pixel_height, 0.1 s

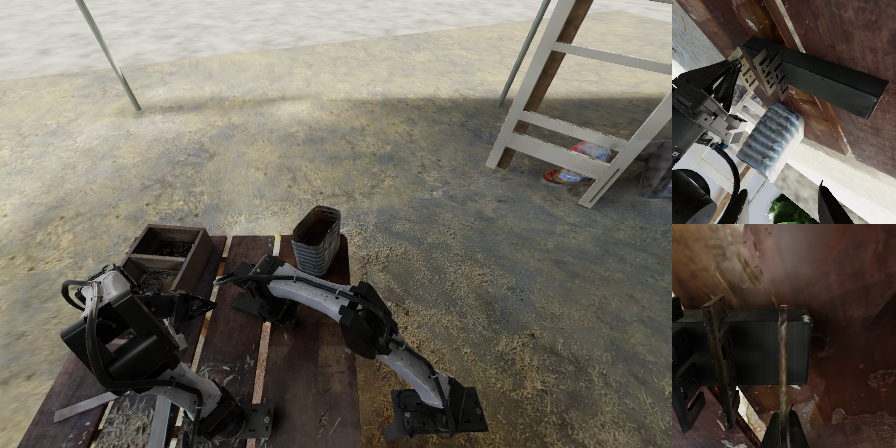R -145 783 317, 3 100 -2, 94 -4 -33, 3. L -330 692 321, 73 60 32, -68 58 45, 38. Camera 849, 1 75 66, 100 -1 0

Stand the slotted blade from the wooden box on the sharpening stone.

R281319069501501503497 L208304157
